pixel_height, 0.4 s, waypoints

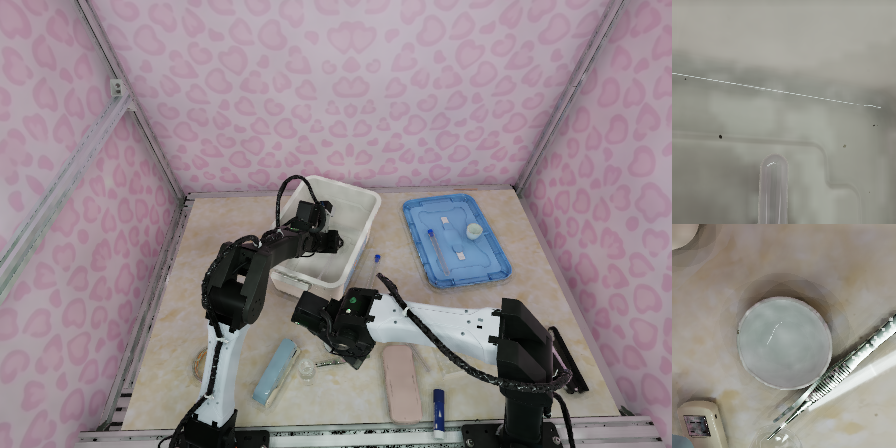R -9 776 302, -11 96 25, 78 24 -58, 81. L -12 859 631, 52 72 45, 85 -40 -34, 25. Camera 885, -1 77 63, 100 2 0

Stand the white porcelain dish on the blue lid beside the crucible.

R339337085511504471501 L331231110503500499501
